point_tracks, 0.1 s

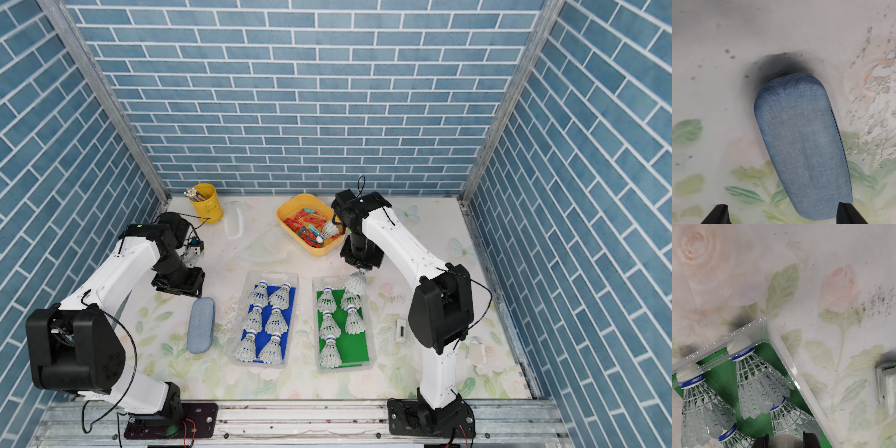R 74 115 845, 9 58 81, 93 25 -28, 18. L -387 181 829, -3 63 78, 99 14 -7, 50. Camera 881, 1 -64 -77
0: (362.9, 242.8, 0.748)
1: (357.0, 264.8, 0.850)
2: (370.6, 268.9, 0.840)
10: (172.1, 269.1, 0.736)
11: (201.7, 294.8, 0.826)
12: (176.3, 290.6, 0.831)

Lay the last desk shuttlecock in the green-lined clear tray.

0: (356.9, 271.3, 0.691)
1: (350.4, 287.3, 0.798)
2: (365.1, 288.3, 0.794)
10: (172.0, 268.2, 0.732)
11: (202.0, 294.4, 0.822)
12: (176.8, 290.3, 0.828)
